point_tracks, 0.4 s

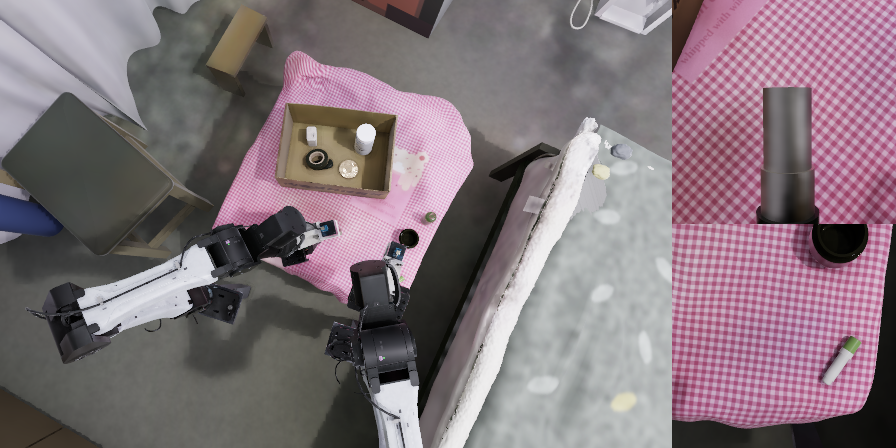R 90 124 709, 15 -21 97, 94 34 -7, 59. L -49 32 784, 56 -4 83, 22 97 -10, 20. Camera 930, 0 -16 -99
0: (377.5, 309.4, 0.594)
1: (361.3, 276.6, 0.712)
2: (397.2, 289.8, 0.707)
10: (278.6, 242.2, 0.684)
11: (316.7, 246.4, 0.782)
12: (312.8, 229.4, 0.786)

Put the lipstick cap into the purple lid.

0: (405.4, 326.4, 0.562)
1: (386.4, 284.7, 0.677)
2: (425.0, 297.8, 0.670)
10: (333.0, 248.3, 0.727)
11: (360.4, 253.9, 0.825)
12: (360.1, 245.7, 0.828)
